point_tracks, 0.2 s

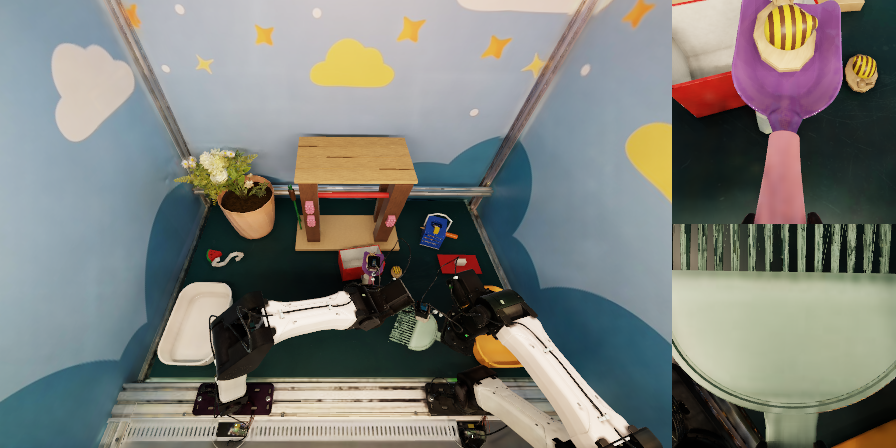R 293 302 731, -13 58 81, 47 -68 56, 22. L 101 194 806, 12 -7 99, 99 8 -12, 22. Camera 884, 2 -64 -77
0: (469.4, 324.6, 0.634)
1: (444.1, 344.6, 0.719)
2: (447.9, 330.3, 0.743)
10: (370.5, 304.8, 0.688)
11: (377.8, 290.9, 0.804)
12: (363.3, 289.3, 0.809)

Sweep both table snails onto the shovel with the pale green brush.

0: (469.4, 324.6, 0.634)
1: (444.9, 341.7, 0.724)
2: (447.1, 333.1, 0.738)
10: (375.2, 303.8, 0.691)
11: (377.5, 288.9, 0.809)
12: (369.2, 288.2, 0.811)
